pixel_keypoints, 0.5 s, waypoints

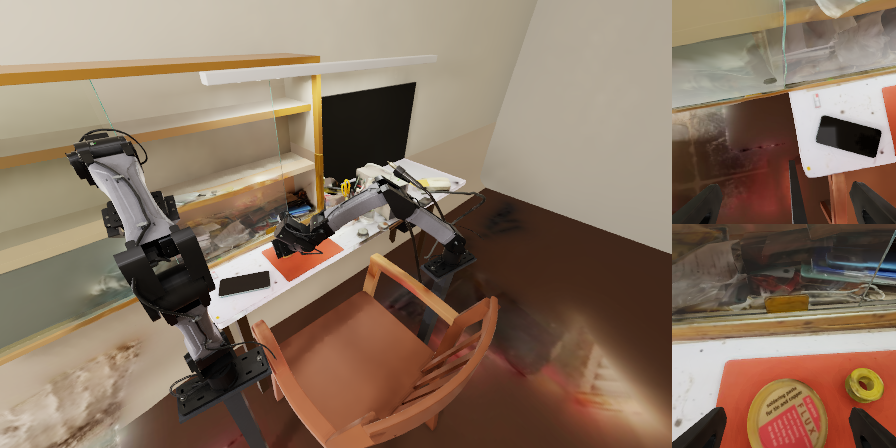R -186 68 988, -52 4 85, 80 -33 51, 88. L -447 7 646, -25 48 84, 86 -30 42, 90. Camera 689, 0 -81 -58

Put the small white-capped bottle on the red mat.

R473510505449512521479502508 L297464500344494503288516498
